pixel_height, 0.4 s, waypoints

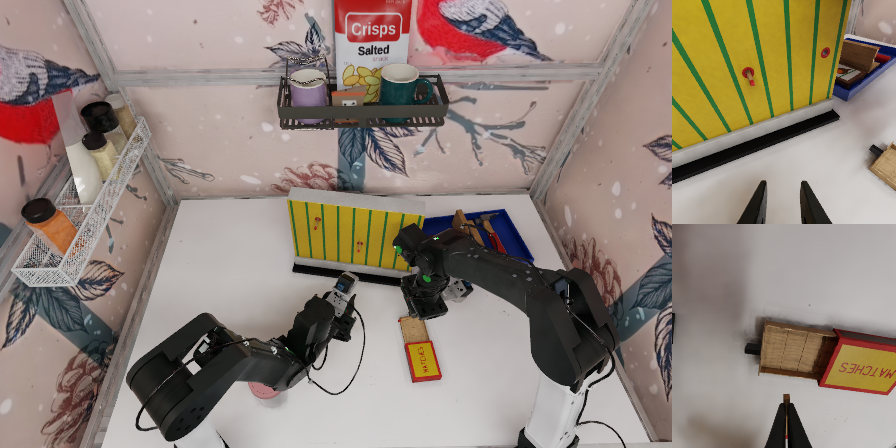R 176 810 421, -7 100 -2, 28 0 -96, 3. L 21 779 451, 46 33 82, 85 10 -52, 25. Camera 888, -1 76 65, 100 1 0

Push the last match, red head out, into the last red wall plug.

R394299146501461499497 L359312136499548484499
